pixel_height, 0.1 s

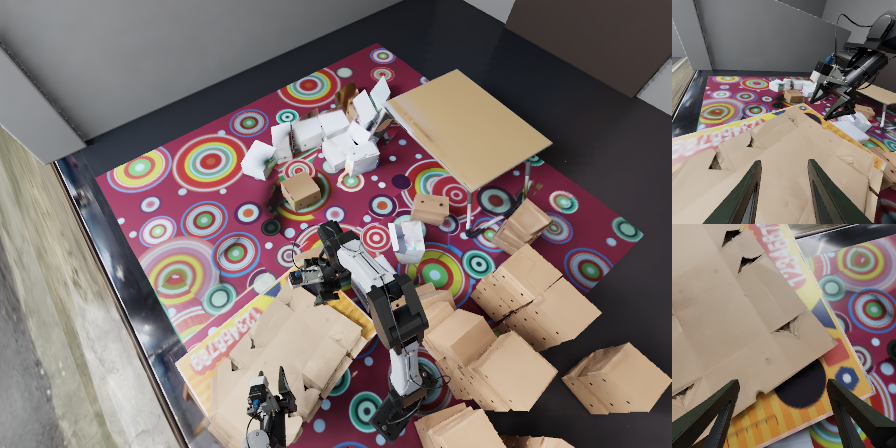R -72 986 361, -53 82 -24, -38 3 93, 92. L -158 926 122, -14 20 97, 97 -16 17, 49. Camera 1260, 0 86 51, 100 0 0

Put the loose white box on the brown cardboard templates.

R325282277502526500501 L272374333500500500499
